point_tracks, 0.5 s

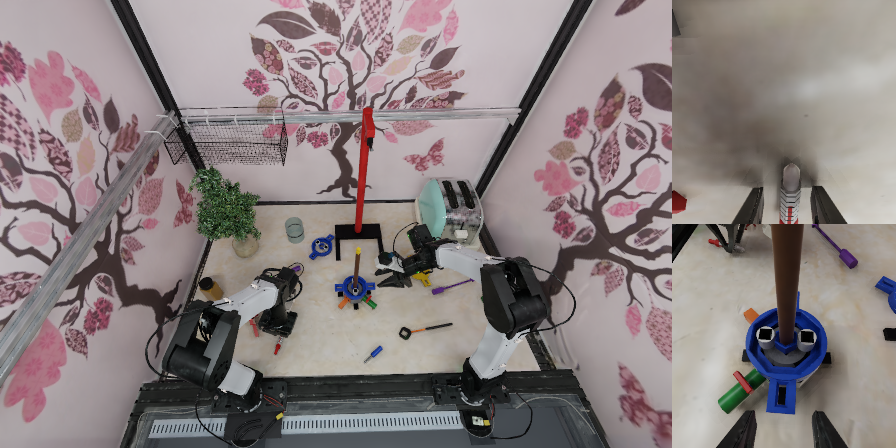R 145 179 886, -79 45 42, -9 -76 64, 35. L -173 344 856, -3 75 66, 97 18 -16, 29. Camera 894, -1 -65 -76
0: (413.8, 264.7, 0.835)
1: (382.0, 286.5, 0.868)
2: (378.8, 271.4, 0.903)
10: (276.8, 312.7, 0.777)
11: (288.6, 335.0, 0.852)
12: (274.0, 331.3, 0.860)

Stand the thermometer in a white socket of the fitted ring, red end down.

0: (413.8, 264.7, 0.835)
1: (382.0, 286.6, 0.867)
2: (378.7, 271.2, 0.904)
10: (277.6, 312.5, 0.781)
11: (289.2, 334.8, 0.856)
12: (274.7, 331.0, 0.864)
